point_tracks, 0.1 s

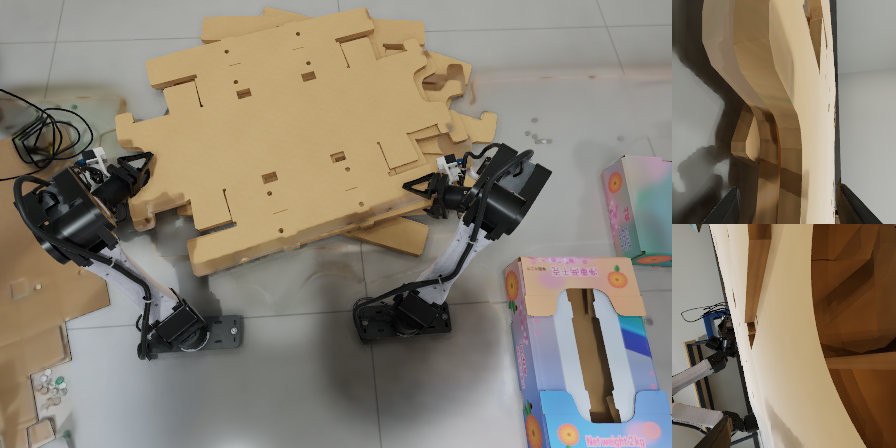R 178 -72 1065, -89 -13 43, 33 47 82, 62. L -448 -142 1066, 48 -67 57, 32 -48 -82, 58. Camera 1007, 4 -36 -93
0: (461.9, 198.9, 1.013)
1: (407.4, 184.2, 1.031)
2: (414.1, 202.4, 1.098)
10: (109.3, 196.4, 0.997)
11: (147.6, 154.8, 1.034)
12: (148.4, 173.9, 1.097)

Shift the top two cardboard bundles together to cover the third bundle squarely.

0: (455.2, 200.4, 1.006)
1: (400.4, 185.5, 1.024)
2: (407.6, 203.8, 1.092)
10: (116.8, 194.2, 0.999)
11: (154.5, 152.8, 1.036)
12: (155.4, 172.4, 1.100)
